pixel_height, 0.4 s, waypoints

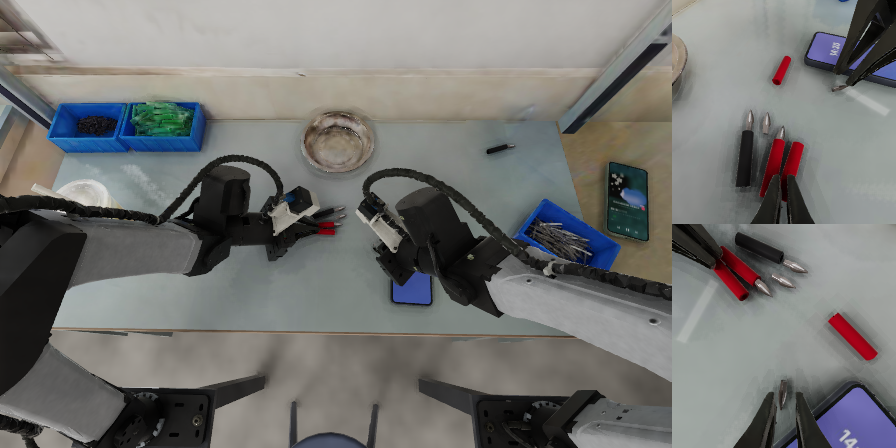R 76 576 189, -41 83 38, 68 0 73, 17. L -53 579 226, 82 54 21, 27 -3 -96, 7. Camera 602, -1 93 38, 100 2 0

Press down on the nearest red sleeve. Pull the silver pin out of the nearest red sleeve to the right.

R382246025500501500501 L314224034503501498500
